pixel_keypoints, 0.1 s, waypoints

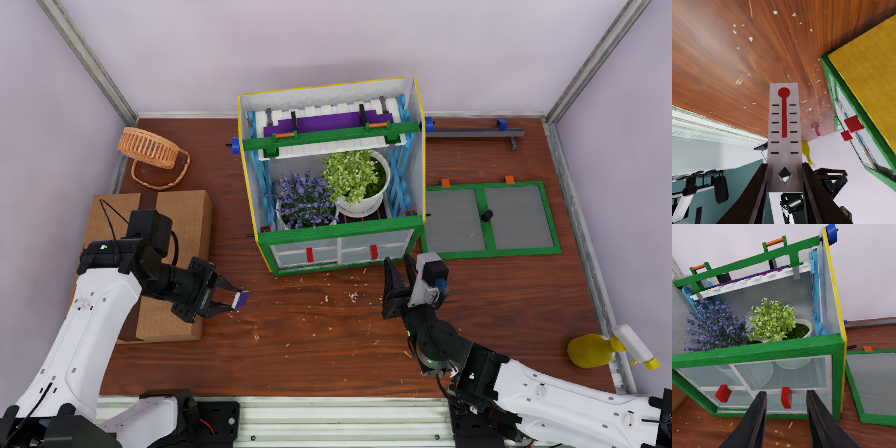R 111 68 717, -26 -82 51, 95 -12 29, 34. L -192 137 740, 62 33 71, 34 -93 13, 30. Camera 875, -1 -42 -91

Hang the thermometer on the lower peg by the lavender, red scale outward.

R562667535531576539555571530 L333572495395582495392598499
